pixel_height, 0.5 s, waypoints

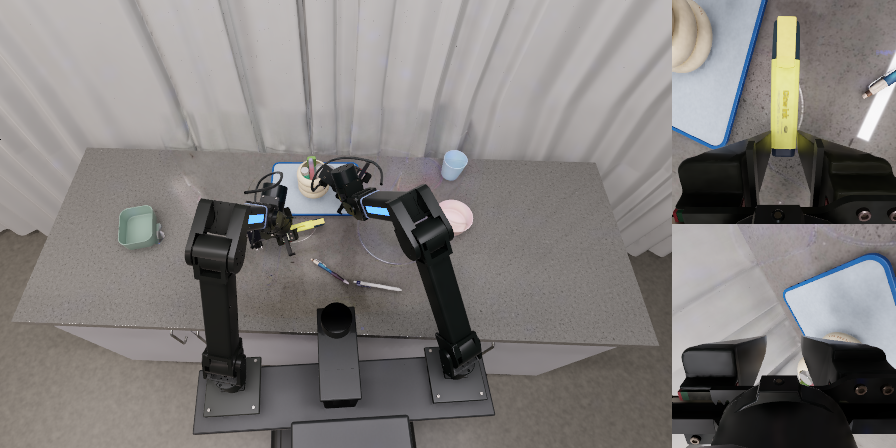R 53 973 690, 5 62 78, -49 70 -53, 34. L -129 1022 552, 19 92 35, 31 28 -91, 22. Camera 1116, 0 87 49, 100 0 0

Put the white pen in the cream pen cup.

R390190121449423415501 L295206158542559551478
